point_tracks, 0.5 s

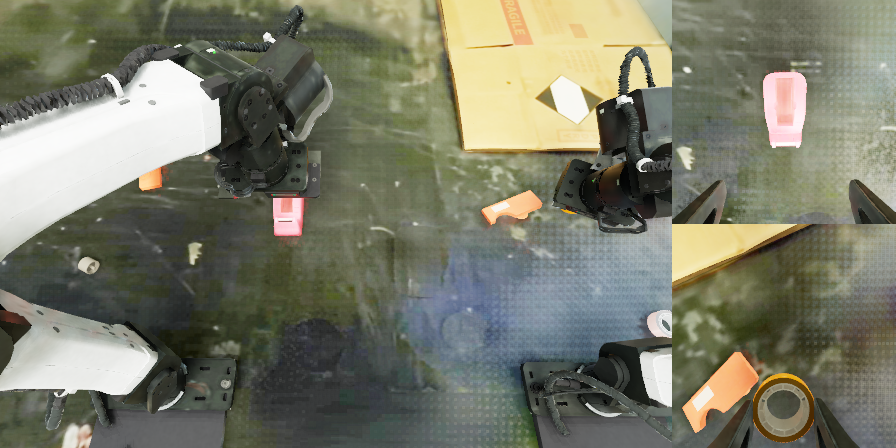R 385 -41 590, 21 4 98, 91 37 -21, 41. L -87 -52 547, 1 24 97, 100 1 -2, 87. Camera 595, 0 -45 -89
0: (614.5, 188.7, 0.473)
1: (555.2, 192.2, 0.597)
2: (594.8, 205.6, 0.584)
10: (260.9, 155.1, 0.430)
11: (313.7, 189.4, 0.546)
12: (242.3, 189.1, 0.548)

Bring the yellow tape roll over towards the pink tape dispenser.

0: (555.2, 220.0, 0.429)
1: (486.1, 230.9, 0.543)
2: (496.3, 224.7, 0.548)
10: (260.9, 155.2, 0.431)
11: (314.3, 189.6, 0.546)
12: (242.0, 189.4, 0.548)
